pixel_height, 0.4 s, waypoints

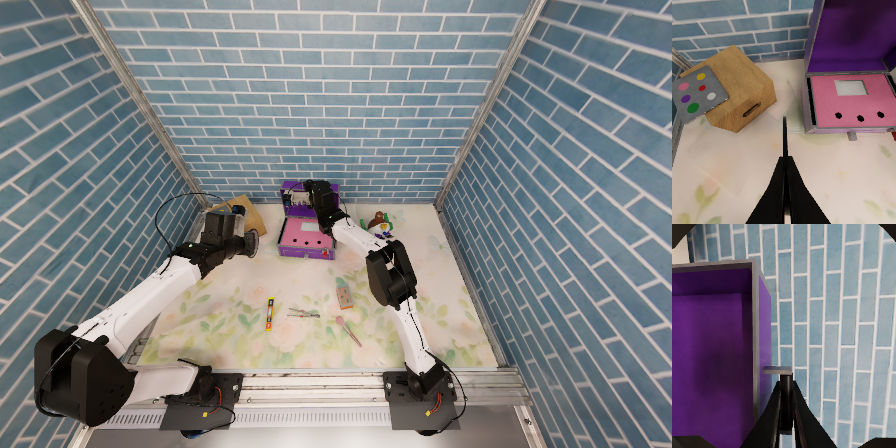R -95 553 658, -35 11 93, 1 -99 12, 12. L -285 610 440, 5 69 72, 100 0 -7, 4. Camera 801, 1 77 64, 100 -1 0

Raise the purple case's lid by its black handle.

R310182247501500501515 L249239191500500500497
